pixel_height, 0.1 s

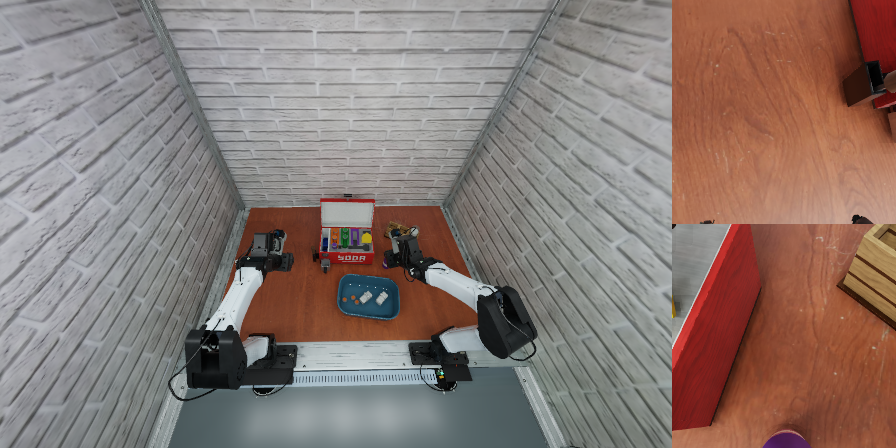R 237 794 487, -17 71 69, 97 0 24, 48. L -201 755 434, 17 81 56, 98 -8 -18, 56. Camera 906, 0 77 63, 100 0 0

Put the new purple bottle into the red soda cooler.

R391253112500500500496 L285259151500500500501
